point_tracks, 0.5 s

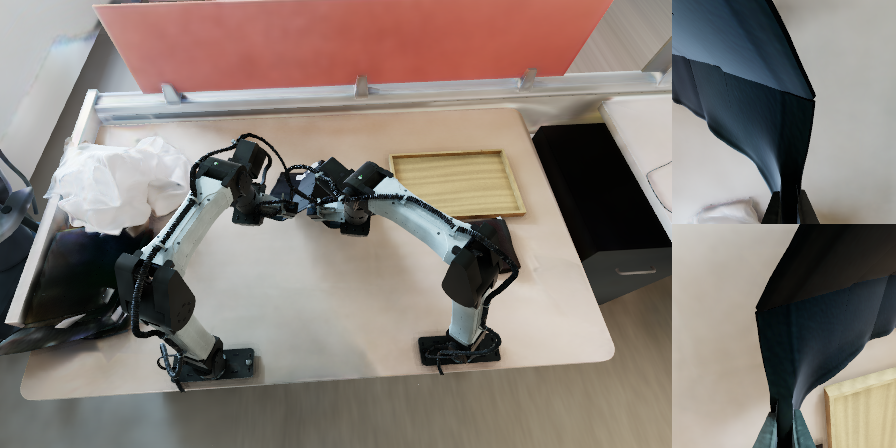R 47 0 888, 0 28 96, 10 -95 28, 8. L -199 -26 897, 4 27 96, -10 96 -26, 8. Camera 956, 0 -47 -88
0: (356.9, 208.7, 0.773)
1: (353.9, 229.5, 0.884)
2: (354.9, 218.8, 0.892)
10: (244.7, 197.9, 0.782)
11: (257.5, 219.1, 0.894)
12: (259.2, 208.5, 0.901)

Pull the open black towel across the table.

0: (362.2, 197.6, 0.762)
1: (360.0, 215.5, 0.877)
2: (360.5, 207.8, 0.882)
10: (242.0, 188.6, 0.773)
11: (255.1, 207.6, 0.887)
12: (256.2, 200.1, 0.892)
